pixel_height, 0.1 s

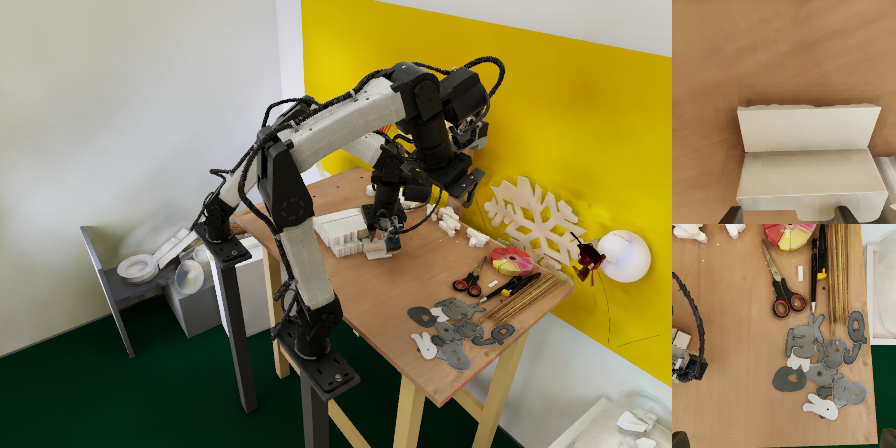R 207 430 745, 37 89 28, 59 1 -81, 94. L 115 699 973, -5 98 18, -98 -1 -18, 45. Camera 740, 0 56 83, 100 0 0

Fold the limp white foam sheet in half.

R447191310500500500501 L374232050513499502494
